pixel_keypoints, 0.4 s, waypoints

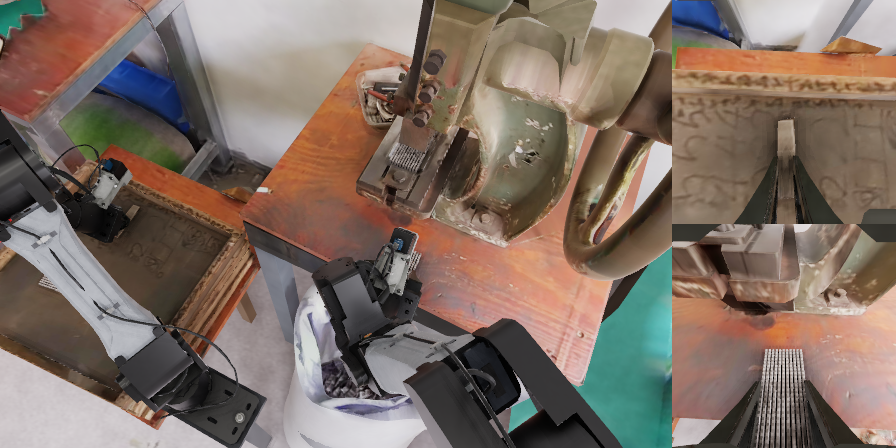R 98 75 764, 38 -39 84, 90 35 -25, 45. L -430 -7 963, 20 6 98, 91 35 -21, 16. Camera 726, 0 -49 -87

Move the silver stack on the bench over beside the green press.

R533621515543548508574569512 L248486506295494506288488503
